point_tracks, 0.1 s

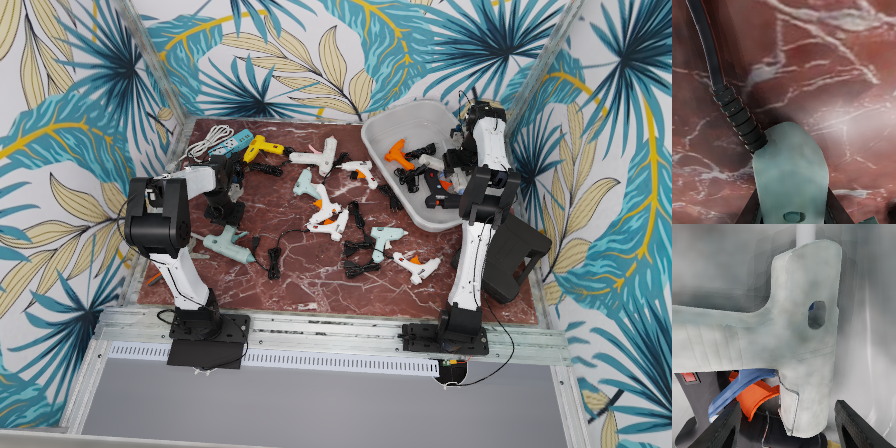R 379 -158 1105, -1 45 89, 99 -10 7, 65. L -314 3 1066, 0 50 87, 99 15 -8, 32. Camera 951, 0 -48 -88
0: (470.5, 149.3, 0.997)
1: (443.7, 175.0, 1.102)
2: (470.0, 172.5, 1.107)
10: (220.9, 203.2, 0.962)
11: (240.4, 226.1, 1.064)
12: (224.1, 223.6, 1.068)

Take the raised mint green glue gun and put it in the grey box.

0: (474.9, 143.2, 0.965)
1: (446.3, 167.8, 1.074)
2: (473.8, 165.1, 1.079)
10: (216.6, 198.5, 0.927)
11: (232.0, 223.7, 1.027)
12: (225.5, 222.8, 1.029)
